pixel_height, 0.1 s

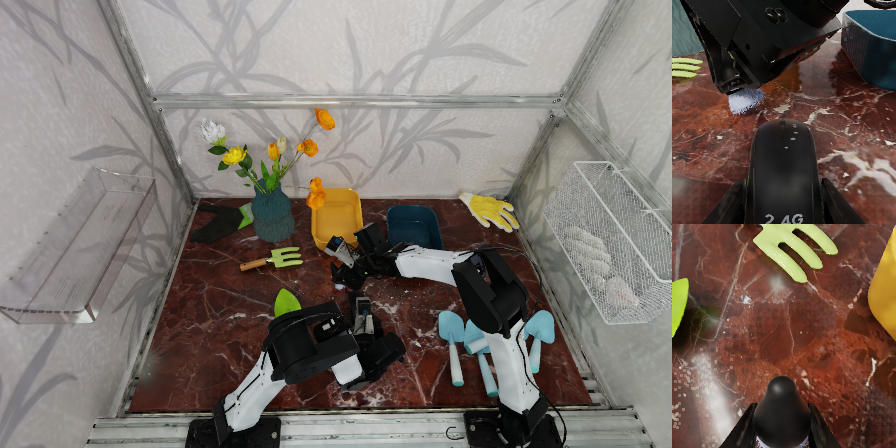R 20 851 548, -62 75 23, 46 11 88, 35. L 74 877 444, -6 31 95, 100 0 6, 51. Camera 900, 1 75 66, 100 -1 0

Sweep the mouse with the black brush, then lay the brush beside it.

R340282034500500496465 L359314022500500500459
